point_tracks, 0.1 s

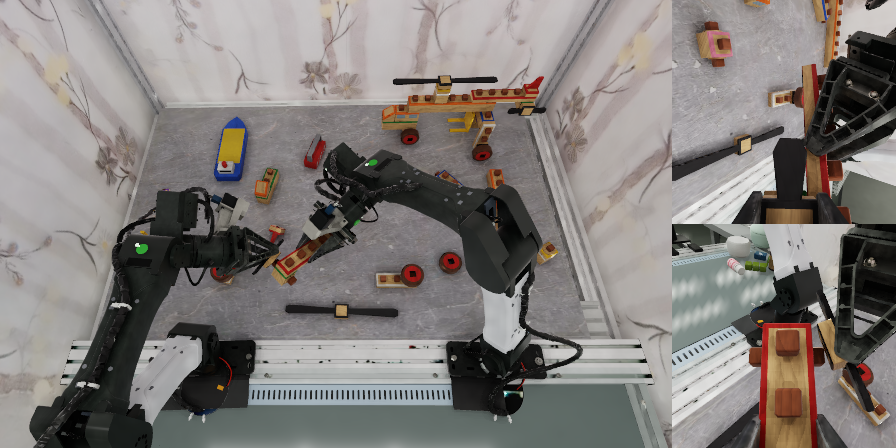R -57 55 755, -71 70 4, -68 -70 21, 31. L -129 55 741, 82 6 57, 54 -39 -75, 30. Camera 879, -2 -47 -88
0: (350.4, 208.8, 0.749)
1: (315.6, 261.3, 0.749)
2: (298.4, 242.8, 0.760)
10: (205.8, 251.6, 0.673)
11: (274.5, 248.1, 0.722)
12: (263.7, 256.8, 0.760)

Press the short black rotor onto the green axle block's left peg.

0: (350.4, 208.8, 0.749)
1: (310.4, 255.6, 0.752)
2: (303.6, 248.3, 0.757)
10: (206.0, 251.8, 0.674)
11: (270.9, 251.1, 0.736)
12: (266.5, 254.6, 0.750)
